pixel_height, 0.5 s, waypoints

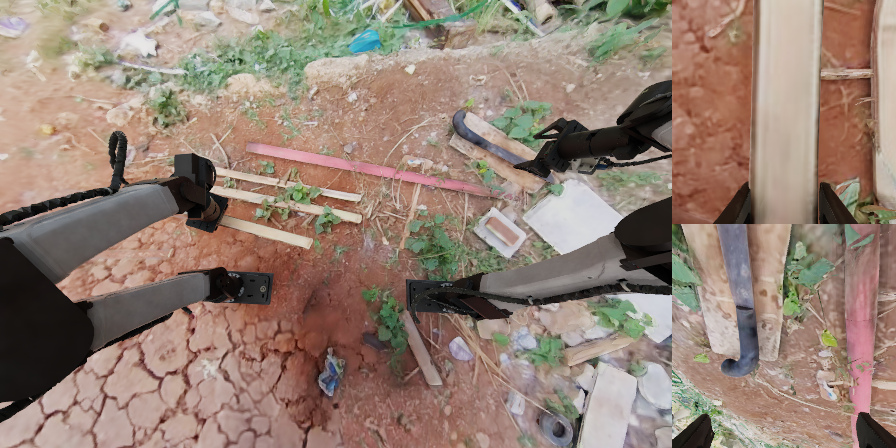R 533 462 312, -7 89 45, -44 38 -81, 85. L -369 553 149, -37 93 6, 27 5 96, 39. Camera 683, 0 97 23, 100 0 0

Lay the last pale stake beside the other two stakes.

R529152221500500500501 L259216106502492505461
